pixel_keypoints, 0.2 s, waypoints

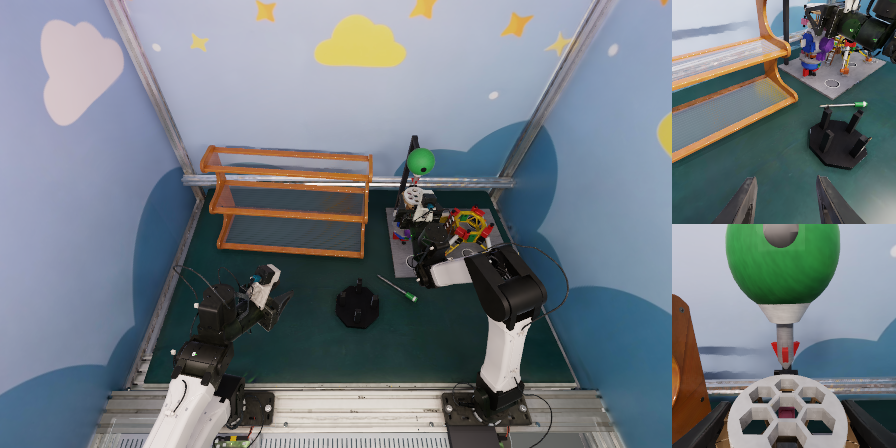R 235 -75 926, 0 -87 50, 100 2 4, 78. L -129 158 754, 58 -34 74, 78 49 -38, 44. Camera 882, 2 -64 -77

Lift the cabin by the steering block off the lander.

R583510509564459512591460511
